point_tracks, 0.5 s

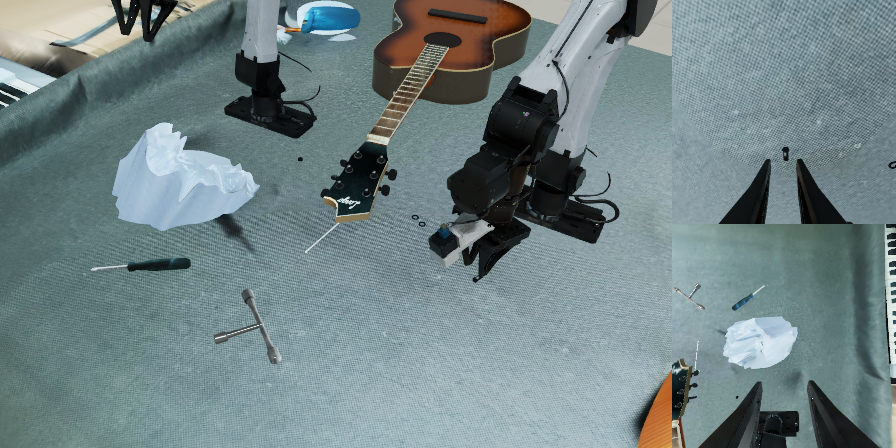R -324 -316 995, -23 93 29, -86 -33 39, 48. L 220 62 951, -10 81 58, -58 -52 63, 29. Camera 716, 1 -75 -66
0: (147.5, -47.1, 0.960)
1: (152.9, 35.1, 0.982)
2: (122.3, 26.3, 1.009)
10: (496.9, 199.6, 0.882)
11: (466.0, 255.1, 0.967)
12: (488.7, 272.6, 0.936)

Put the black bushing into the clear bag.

0: (147.6, -47.1, 0.960)
1: (153.1, 35.1, 0.982)
2: (122.1, 26.2, 1.009)
10: (490.7, 219.3, 0.902)
11: (468.1, 266.6, 0.996)
12: (490.4, 283.8, 0.968)
